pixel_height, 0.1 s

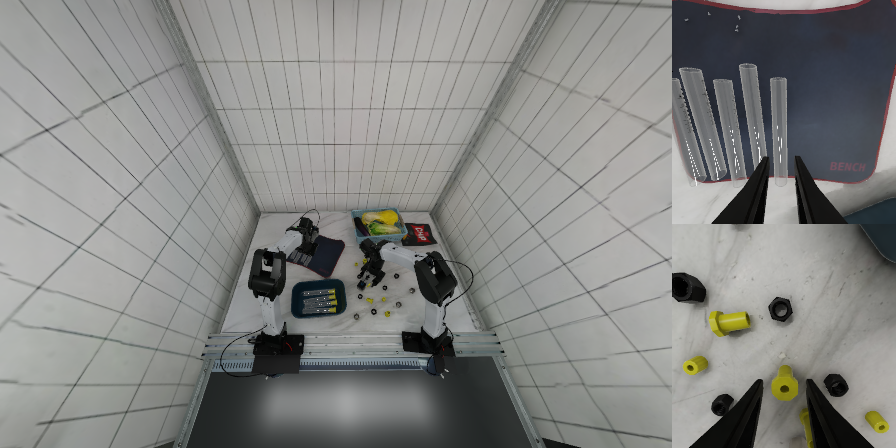R 155 896 382, -16 97 -21, -77 1 63, 44. L -140 862 535, 10 97 24, 92 0 -40, 24. Camera 923, 0 76 64, 100 0 0

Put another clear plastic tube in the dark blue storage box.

R369282027500500500499 L310250063501499500499
